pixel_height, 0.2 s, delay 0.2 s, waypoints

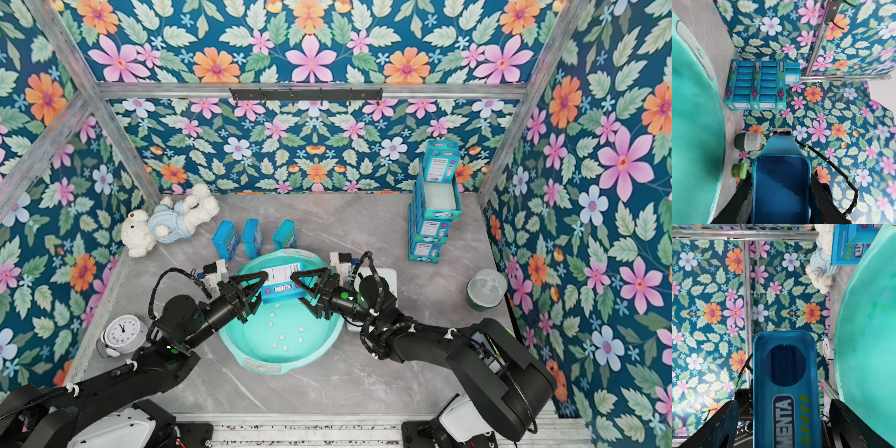R -83 684 379, -93 1 37, 1 100 -1, 66. L -158 684 392, 73 0 68, 0 -100 0, 33. Camera 905, 0 78 63, 100 0 0

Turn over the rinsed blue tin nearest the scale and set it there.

R296284221502501501459 L264280220499500500494
